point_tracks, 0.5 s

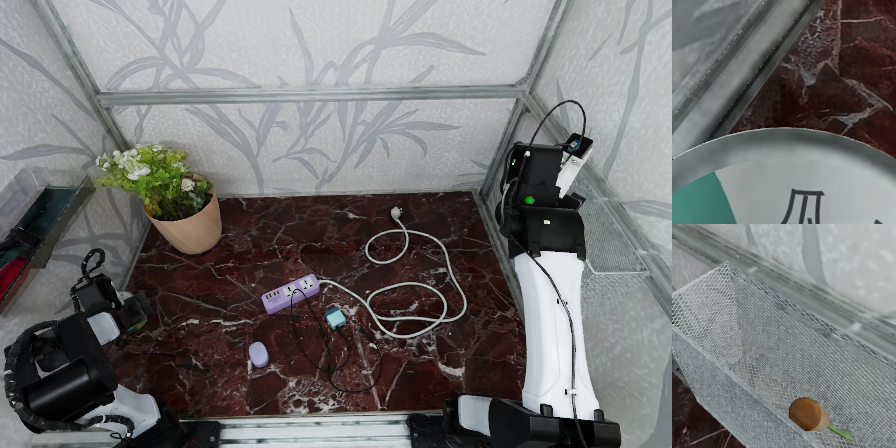R 392 -52 643, 71 -20 68, 65 55 -52, 54. L -549 234 932, -36 10 93, 81 -45 37, 91. Camera 896, -1 -65 -76
0: (530.9, 206.4, 0.562)
1: (534.0, 184.9, 0.663)
2: (574.1, 205.9, 0.624)
10: (116.0, 320.5, 0.821)
11: (146.9, 302.5, 0.953)
12: (103.2, 325.5, 0.912)

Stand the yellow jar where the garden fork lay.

0: (530.9, 206.5, 0.562)
1: (533.7, 184.8, 0.663)
2: (574.3, 206.1, 0.624)
10: (116.1, 320.1, 0.824)
11: (147.0, 302.3, 0.955)
12: (102.9, 325.5, 0.914)
